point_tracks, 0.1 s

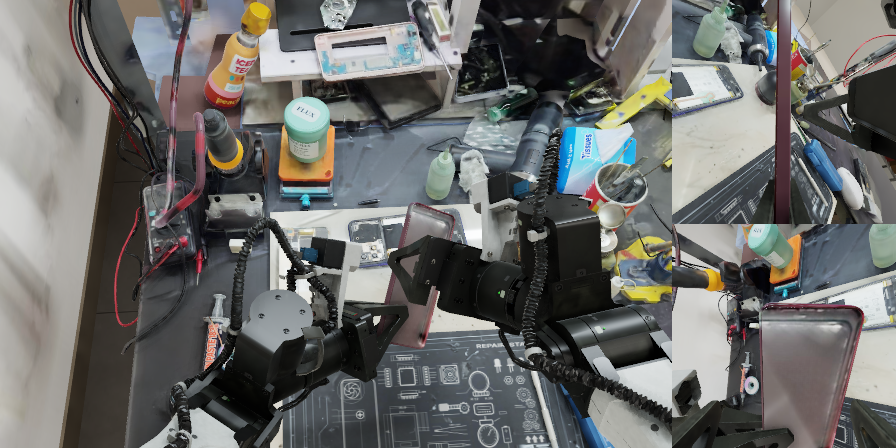R 103 48 689, -55 -17 82, 79 21 57, 94. L 67 101 711, 80 -29 53, 57 8 -82, 8. Camera 811, 0 -47 -88
0: (515.1, 296.2, 0.591)
1: (391.7, 258.4, 0.657)
2: (464.8, 276.3, 0.722)
10: (308.4, 355.0, 0.648)
11: (403.5, 315.5, 0.700)
12: (387.4, 310.7, 0.723)

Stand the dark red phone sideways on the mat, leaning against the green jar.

0: (519.2, 282.6, 0.582)
1: (396.6, 242.6, 0.652)
2: (475.3, 254.5, 0.713)
10: (311.0, 350.2, 0.641)
11: (406.3, 308.7, 0.692)
12: (395.1, 304.6, 0.709)
